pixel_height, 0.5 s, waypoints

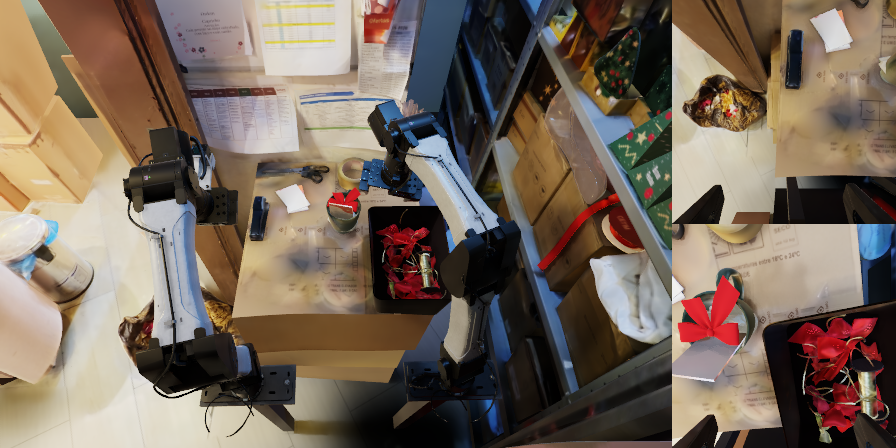R 118 688 542, -5 97 23, 98 9 -18, 87. L -246 620 437, -1 90 43, 100 0 3, 79. Camera 921, 0 83 55, 100 0 0

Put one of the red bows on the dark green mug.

R405197239499498497501 L214214300500500500501
